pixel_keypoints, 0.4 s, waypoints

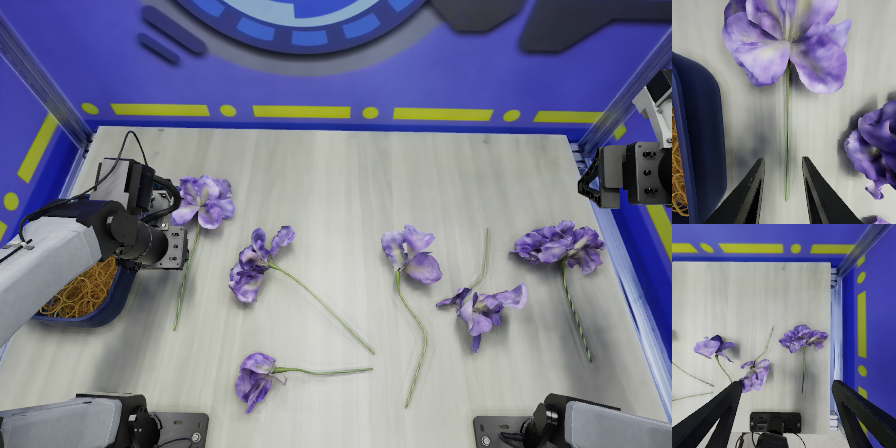R 360 -47 491, -1 6 100, 100 0 1, 92. L -288 55 694, 2 23 97, 100 1 -2, 40. Camera 702, 0 -50 -87

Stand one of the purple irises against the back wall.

L317536546362553538333553538
